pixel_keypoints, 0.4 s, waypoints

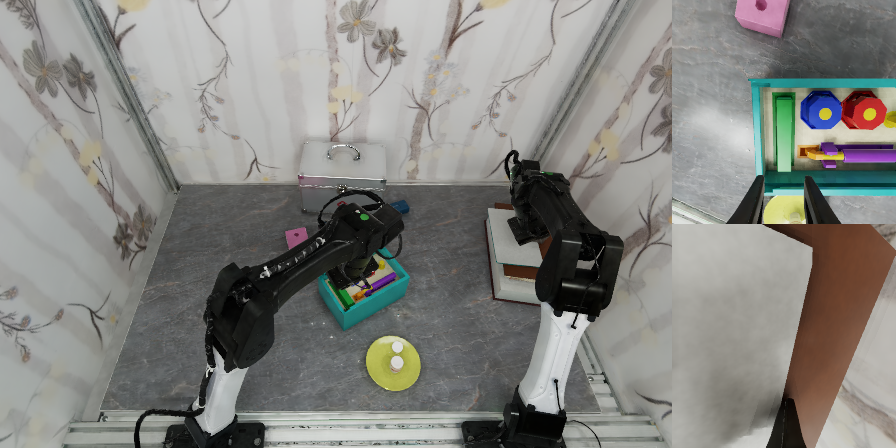R 525 38 954, 54 50 68, 84 -39 -38, 0. L 21 125 835, -12 45 88, 86 -39 32, 29. Camera 881, 0 -63 -78

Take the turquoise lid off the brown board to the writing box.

R693486499697524500705520500 L518553500517576499501589501
